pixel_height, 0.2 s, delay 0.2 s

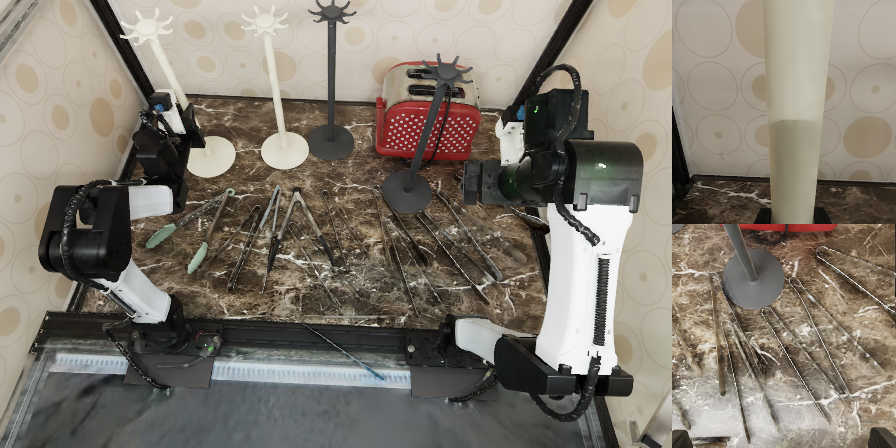R 277 523 358, 1 87 49, 100 0 -2, 91. L -339 638 649, 0 -4 100, 100 -1 0, 19. Camera 862, 2 88 48, 100 -2 0

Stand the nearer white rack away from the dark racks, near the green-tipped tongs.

R492188340 L189119195493500501481
